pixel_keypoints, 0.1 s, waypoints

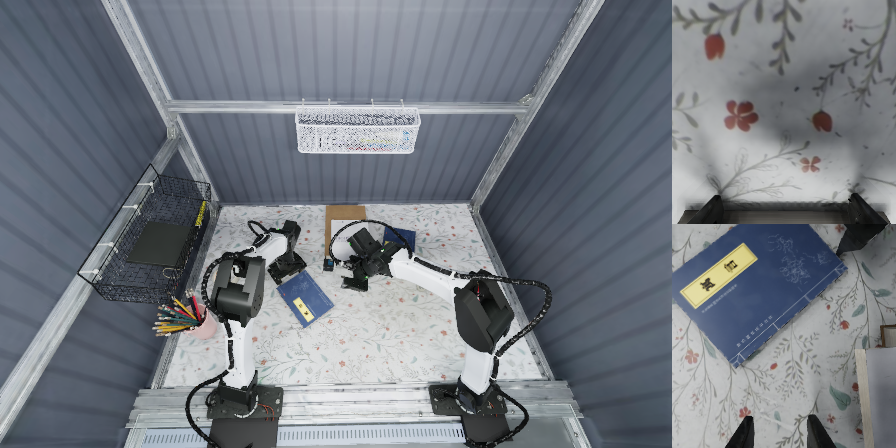R 26 186 886, -50 46 73, 8 -82 57, 29. L -170 191 1004, -2 61 79, 79 -48 39, 74. Camera 913, 0 -63 -78

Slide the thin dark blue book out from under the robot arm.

R529567499508594503509577497 L453560480469572483446598479
